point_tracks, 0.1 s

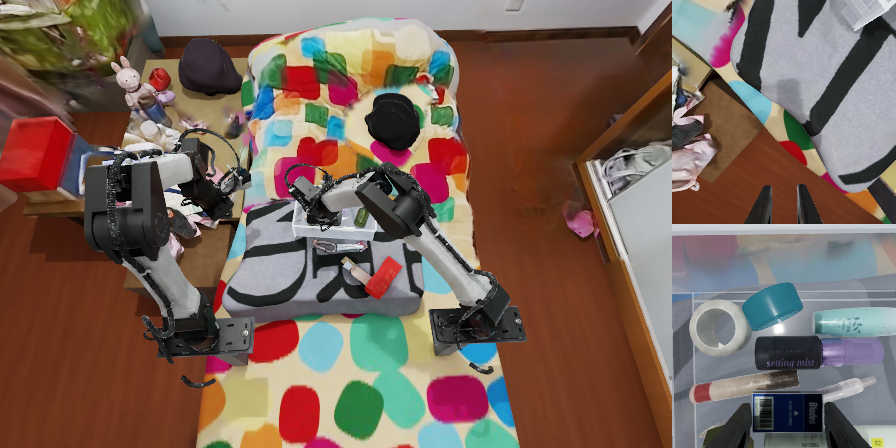R -30 -25 1109, 4 8 100, 100 7 -4, 48. L -297 -30 956, 16 37 92, 67 64 -37, 16. Camera 996, 0 -48 -88
0: (323.7, 211.7, 0.990)
1: (315.7, 215.4, 1.111)
2: (337.2, 216.8, 1.108)
10: (204.6, 193.1, 0.846)
11: (230.4, 217.1, 0.949)
12: (222.9, 208.6, 0.963)

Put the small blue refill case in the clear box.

0: (323.2, 209.4, 0.981)
1: (313.1, 213.2, 1.102)
2: (338.9, 214.9, 1.099)
10: (204.7, 193.1, 0.846)
11: (230.3, 217.2, 0.949)
12: (222.9, 208.7, 0.962)
